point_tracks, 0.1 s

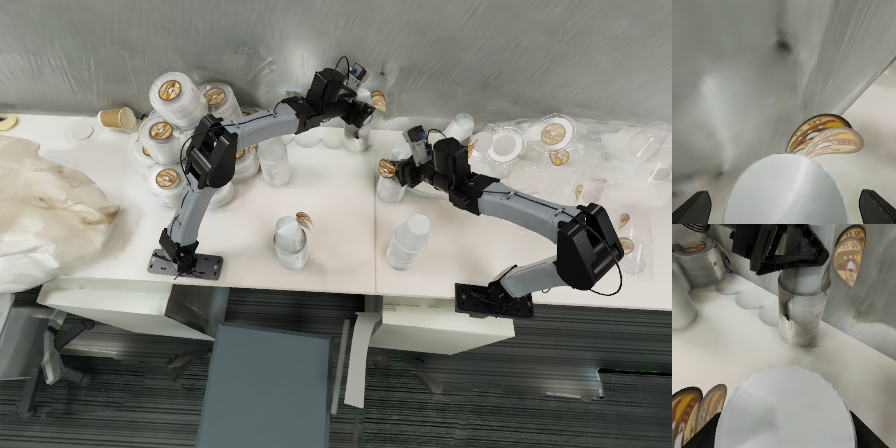R 176 -177 969, -54 -45 71, 80 -54 27, 67. L 72 -357 1040, 66 -36 66, 67 68 -30, 91. Camera 984, 2 -42 -91
0: (434.0, 173.6, 0.883)
1: (388.9, 166.1, 0.957)
2: (413.0, 150.5, 0.980)
10: (333.4, 106.8, 0.961)
11: (374.3, 112.0, 1.024)
12: (347.8, 90.0, 1.057)

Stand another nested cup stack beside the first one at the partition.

0: (434.0, 173.6, 0.883)
1: (392.7, 163.7, 0.960)
2: (409.4, 152.8, 0.977)
10: (333.2, 108.7, 0.966)
11: (373.6, 114.7, 1.031)
12: (346.9, 92.4, 1.064)
